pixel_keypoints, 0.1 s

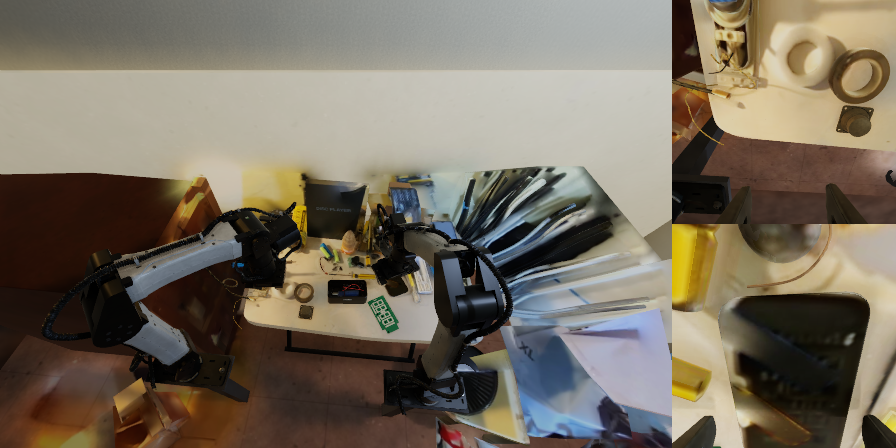R 179 170 895, -3 60 80, 92 -30 26, 86. L -178 165 743, -3 62 78, 100 1 3, 45. Camera 826, 2 -62 -79

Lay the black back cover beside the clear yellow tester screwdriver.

R562554514541591510569574511 L426558500448592500421592500
